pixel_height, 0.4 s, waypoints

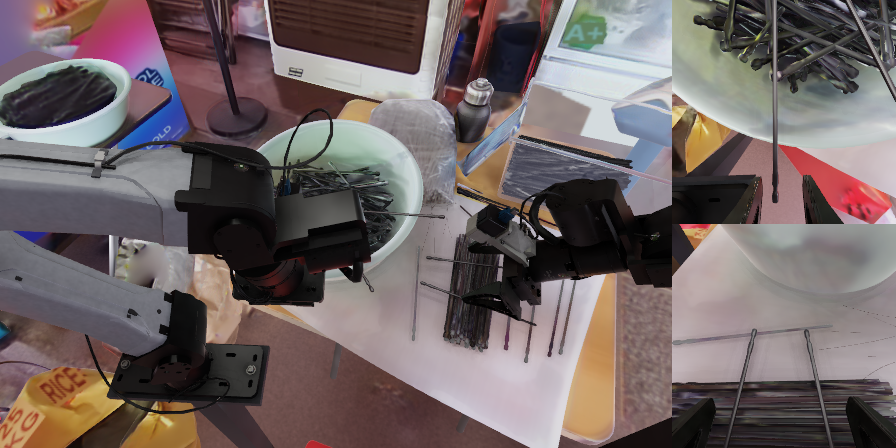R 197 530 332, -73 64 24, 30 -1 95, 92. L -71 466 274, 4 94 34, 100 -2 -6, 30. Camera 574, -2 78 63, 100 3 0

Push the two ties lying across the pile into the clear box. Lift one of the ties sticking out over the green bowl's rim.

R471278028499500499500 L291288092500501504499
